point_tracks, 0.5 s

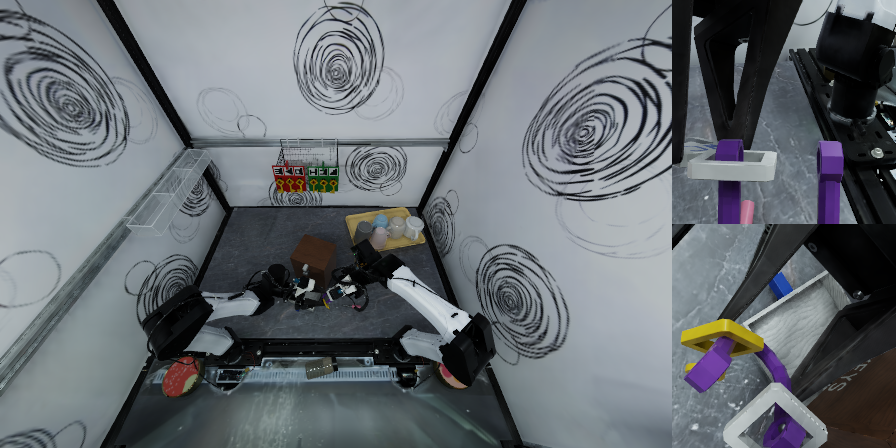R 6 230 727, -67 50 54, -47 -86 21, 27. L -48 264 732, 98 21 2, -15 75 -64, 40. Camera 892, 1 -64 -77
0: (363.0, 276.6, 0.662)
1: (341.0, 294.9, 0.722)
2: (334.7, 282.7, 0.732)
10: (289.7, 290.8, 0.729)
11: (321.0, 306.0, 0.713)
12: (324.2, 289.7, 0.751)

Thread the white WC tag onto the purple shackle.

0: (360.0, 277.0, 0.673)
1: (338.0, 293.6, 0.735)
2: (333.3, 284.4, 0.743)
10: (289.7, 290.8, 0.729)
11: (321.3, 304.4, 0.716)
12: (323.9, 291.1, 0.748)
